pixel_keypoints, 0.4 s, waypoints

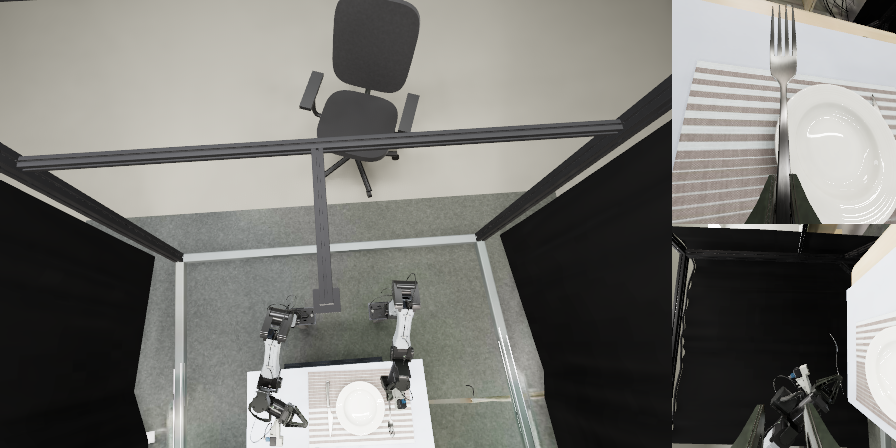R -114 727 1309, 90 42 -15, -1 36 93, 29. L 221 719 1489, -18 91 36, -96 -10 -25, 11. Camera 1758, 0 -32 -95

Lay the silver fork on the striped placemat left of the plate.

R440772511468799509469794517 L559725533555755539559755535
